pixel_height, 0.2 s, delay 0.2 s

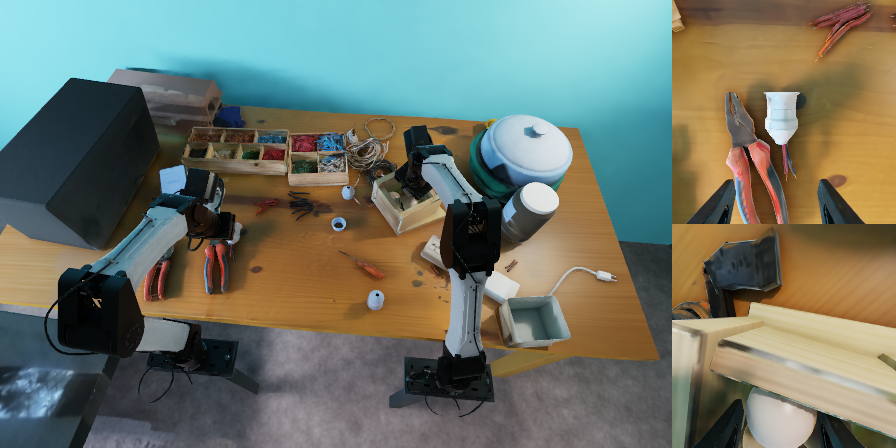R 241 858 628, 9 93 35, 67 20 -72, 53. L -286 822 456, 2 94 34, 100 0 -5, 58. Camera 935, 2 86 50, 100 -2 0

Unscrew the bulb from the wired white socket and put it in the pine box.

R417173159501501500499 L221230113500500500501
